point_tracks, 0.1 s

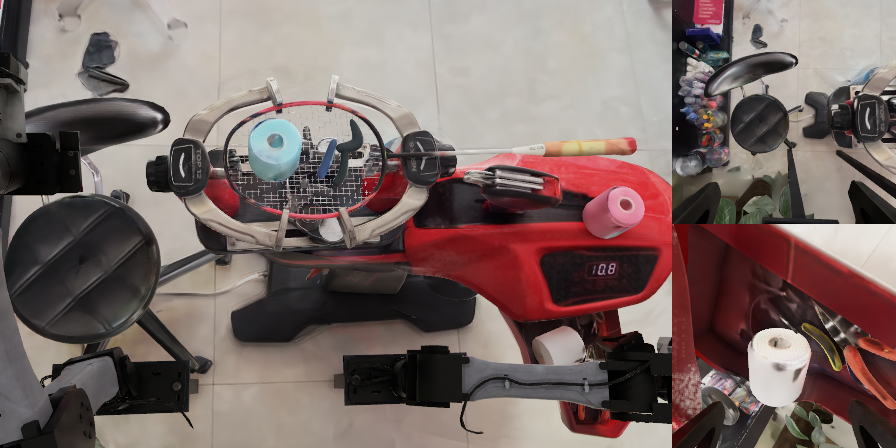R 536 269 1163, -36 -10 93, 37 90 24, 92. L -361 -80 708, -13 -20 97, 99 -3 13, 92. Camera 1932, 11 -26 -96
0: (662.7, 382.6, 1.052)
1: (601.9, 336.8, 1.150)
2: (616.4, 384.9, 1.177)
10: (-10.0, 168.3, 0.592)
11: (82.6, 156.4, 0.715)
12: (-16.6, 157.4, 0.701)

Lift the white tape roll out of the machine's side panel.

0: (657.2, 383.8, 1.055)
1: (595.8, 337.1, 1.148)
2: (606.7, 385.7, 1.178)
